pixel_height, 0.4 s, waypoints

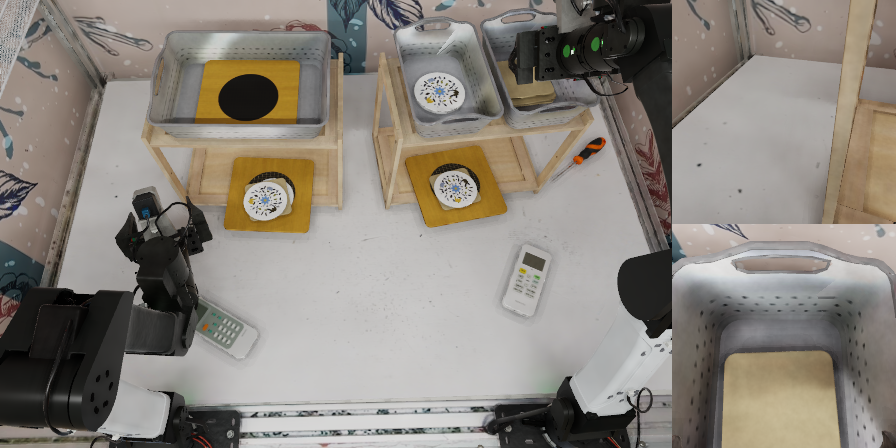R 309 520 528, -9 76 64, 99 0 14, 88. L -307 713 370, -36 21 91, 93 5 35, 93. Camera 808, 0 90 44, 100 0 0

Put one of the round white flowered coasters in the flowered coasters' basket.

R566069336523500504499 L161211094500500500500
